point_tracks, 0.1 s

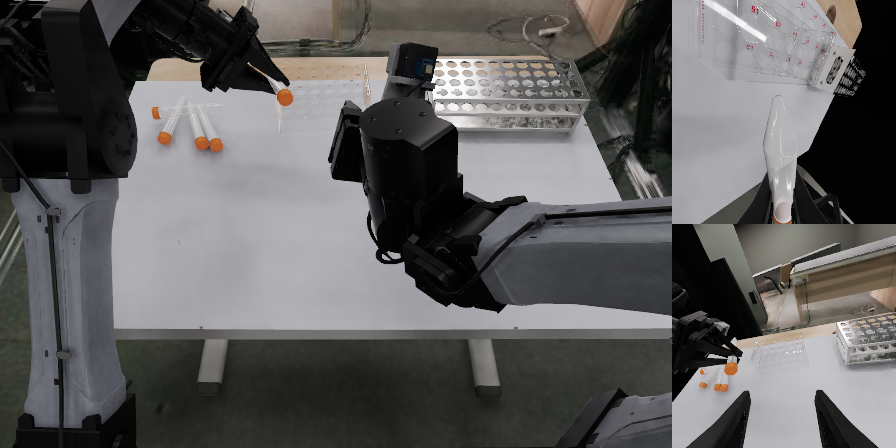R 41 -126 542, -11 -68 72, 97 9 24, 56. L -80 -194 652, 72 36 59, 65 -66 -38, 14. Camera 559, 0 -59 -81
0: (393.3, 178.6, 0.455)
1: (340.2, 109.3, 0.533)
2: (403.1, 119.2, 0.551)
10: (200.5, 30.7, 0.581)
11: (285.4, 73.8, 0.646)
12: (270.3, 93.0, 0.659)

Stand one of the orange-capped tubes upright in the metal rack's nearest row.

0: (381.2, 171.2, 0.473)
1: (328.4, 88.4, 0.529)
2: (386.9, 103.7, 0.560)
10: (221.5, 22.0, 0.569)
11: (311.3, 59.9, 0.621)
12: (304.3, 73.9, 0.628)
